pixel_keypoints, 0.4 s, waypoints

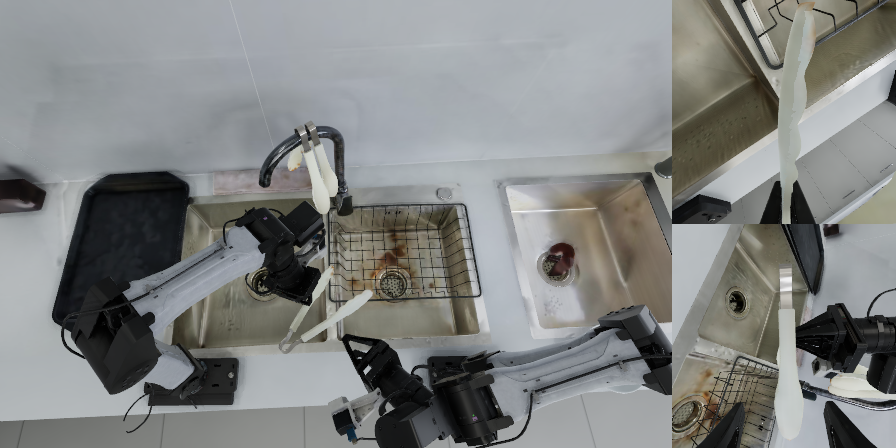R 31 230 665, -66 -36 66, -28 -70 -65, 59. L -62 160 757, 28 67 69, 85 16 -50, 8. Camera 885, -1 -37 -93

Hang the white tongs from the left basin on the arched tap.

R567750500522701502511668497 L453570483478627480470623476
